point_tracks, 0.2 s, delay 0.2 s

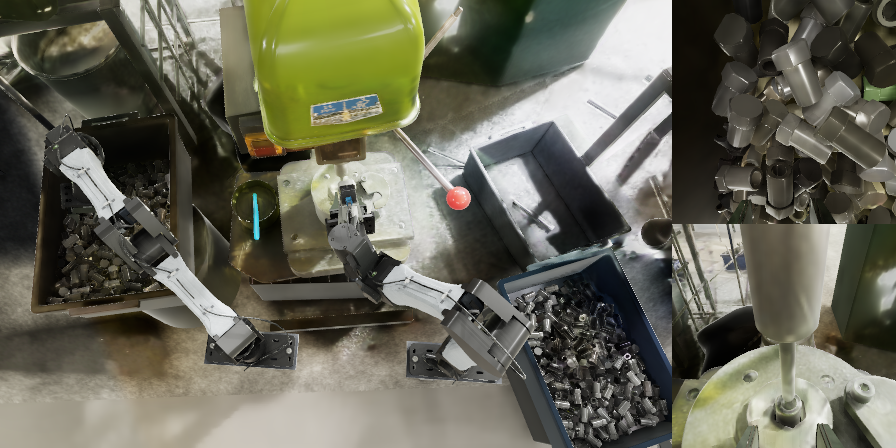R 19 -61 1086, -13 -80 58, 99 -15 2, 31. L -583 -13 1161, -36 61 70, 86 -6 50, 32. Camera 1170, -3 -34 -94
0: (353.3, 241.4, 1.016)
1: (333.3, 198.0, 1.085)
2: (356.4, 194.5, 1.086)
10: (87.3, 184.0, 1.077)
11: (98.9, 217.8, 1.174)
12: (73.9, 218.9, 1.148)

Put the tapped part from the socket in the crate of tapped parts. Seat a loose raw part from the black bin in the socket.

0: (352.0, 232.8, 1.030)
1: (331.9, 190.6, 1.099)
2: (355.2, 187.1, 1.100)
10: (87.8, 190.9, 1.091)
11: (99.3, 223.9, 1.188)
12: (74.8, 225.0, 1.162)
